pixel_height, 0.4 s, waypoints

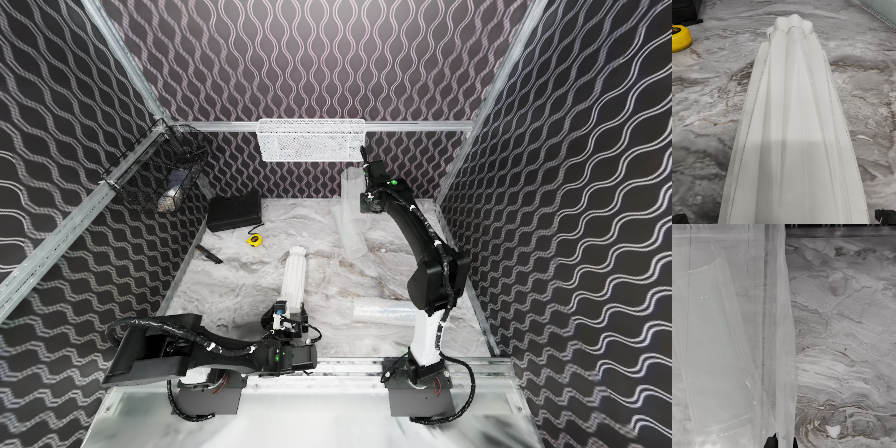R 133 576 547, 3 82 57, 100 -2 -3, 4. L -159 739 234, -4 33 94, 100 1 4, 94. Camera 800, 0 78 63, 100 0 0

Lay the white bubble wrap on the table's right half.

R408214232498493503496 L287292137440499496501
